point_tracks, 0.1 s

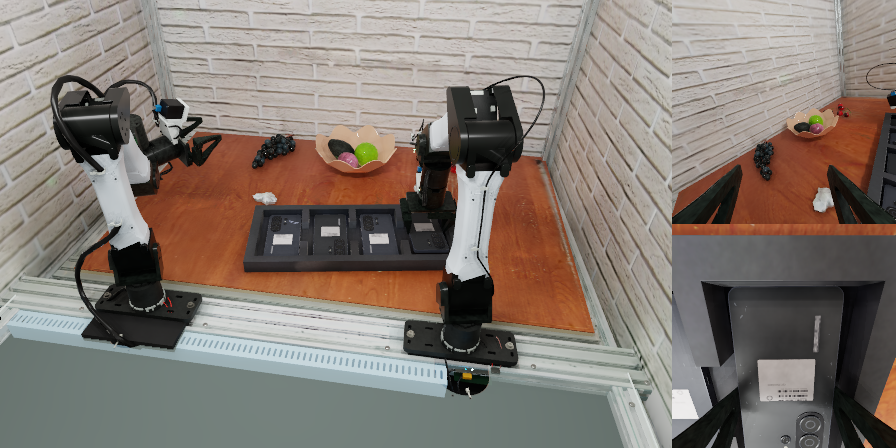R 210 12 1117, 0 73 69, 100 -2 1, 78. L -300 -219 1107, 73 -48 49, 68 60 -42, 76. Camera 701, 0 -81 -59
0: (432.6, 189.3, 1.034)
1: (404.7, 229.2, 1.116)
2: (446.4, 228.6, 1.117)
10: (160.5, 151.0, 1.049)
11: (219.2, 141.0, 1.087)
12: (195.8, 119.5, 1.127)

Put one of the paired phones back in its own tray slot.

0: (431.3, 192.1, 1.036)
1: (412.5, 229.4, 1.124)
2: (436.5, 229.0, 1.124)
10: (160.5, 151.0, 1.049)
11: (219.2, 141.0, 1.087)
12: (195.7, 119.5, 1.127)
